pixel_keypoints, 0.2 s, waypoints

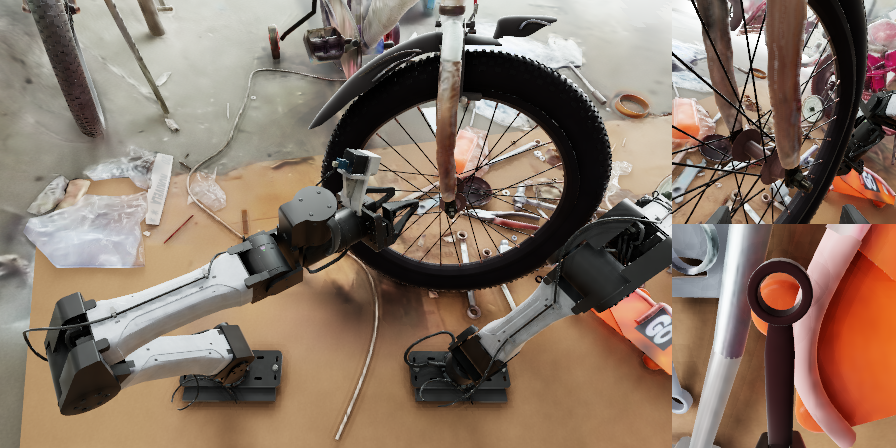R 530 108 867, -9 44 89, 16 89 -43, 10. L 105 -40 639, 83 -41 38, 54 42 -73, 56. Camera 843, 2 -54 -84

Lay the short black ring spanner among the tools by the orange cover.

R777529499735554497739566503 L503511500581479497548451502
